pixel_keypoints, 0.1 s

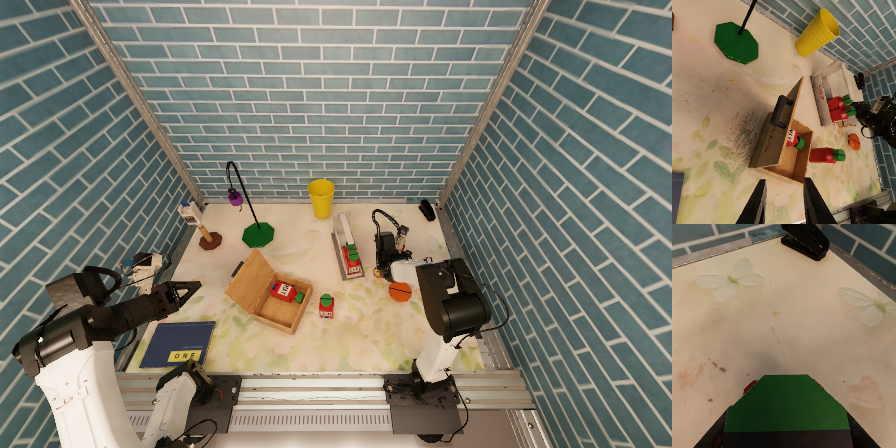R 238 97 892, 43 -17 88, 85 39 -34, 68. L -349 155 560, 41 -17 90, 82 -37 -45, 26. Camera 801, 1 -64 -77

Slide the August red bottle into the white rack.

R555551501550530502572545503 L299633500362592503354597497
